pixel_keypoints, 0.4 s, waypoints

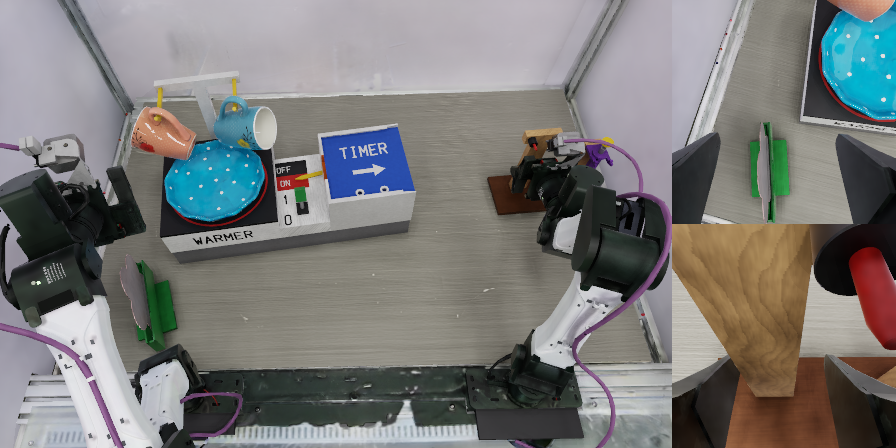R 423 -122 1056, -7 -74 67, 100 -8 2, 61. L -364 -18 762, -22 -46 86, 96 -24 12, 87. Camera 938, -3 -51 -86

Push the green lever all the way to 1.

R710475503671419502711415503 L252541500305470500233495500
